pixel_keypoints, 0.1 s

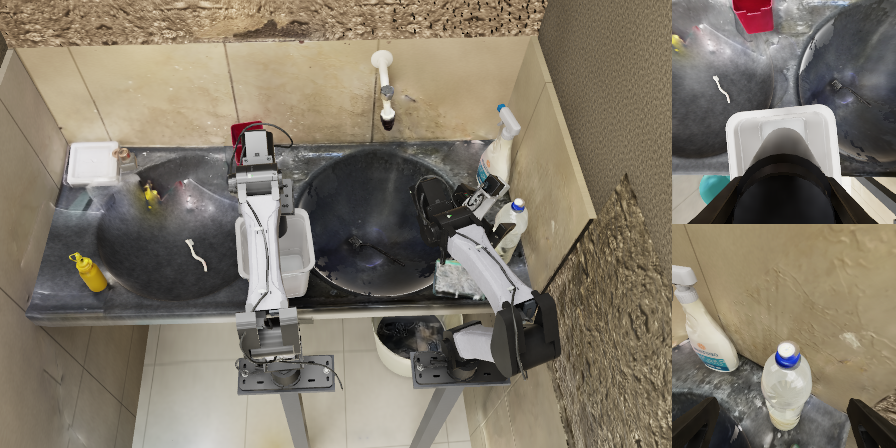R 334 -27 1264, 80 -24 56, 54 69 -48, 92. L -135 -41 1223, -2 11 99, 100 -5 3, 58. Camera 1290, 0 -54 -84

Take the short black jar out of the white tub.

L427435490452454490416457490
